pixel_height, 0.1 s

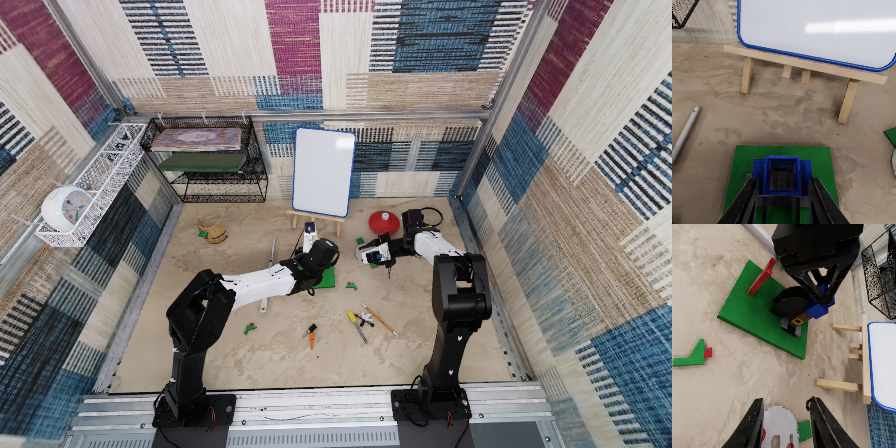R 83 802 517, -85 51 16, -23 -62 75, 30. L -83 801 539, -7 54 84, 100 0 8, 36. Camera 902, -1 78 62, 100 1 0

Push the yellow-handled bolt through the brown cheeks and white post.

R364255106500498501500 L314256123495496497486
